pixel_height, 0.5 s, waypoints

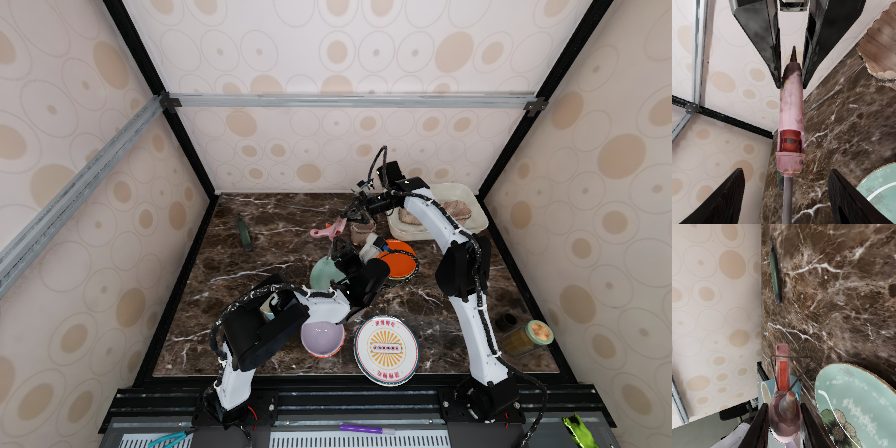R 35 615 536, -88 48 -4, 47 88 8, 22. L 23 627 440, -35 8 93, 47 88 10, 58. Camera 794, 1 77 64, 100 -1 0

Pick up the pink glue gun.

R345217179500500500478 L336233157495500503501
